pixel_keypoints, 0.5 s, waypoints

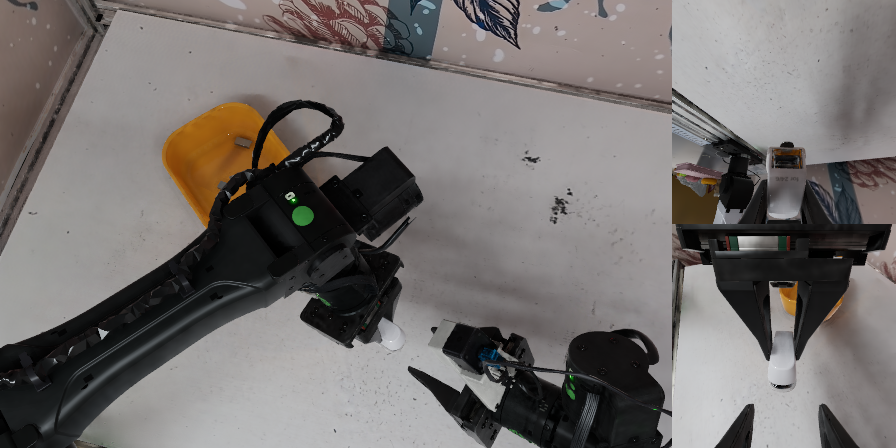R 103 142 564, -72 -27 64, 55 -78 30, 48. L 46 112 584, 38 56 74, 55 -78 30, 24. Camera 760, 0 -36 -93

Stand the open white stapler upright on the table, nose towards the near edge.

R686768517567727514599650514 L500571500551627498532671501
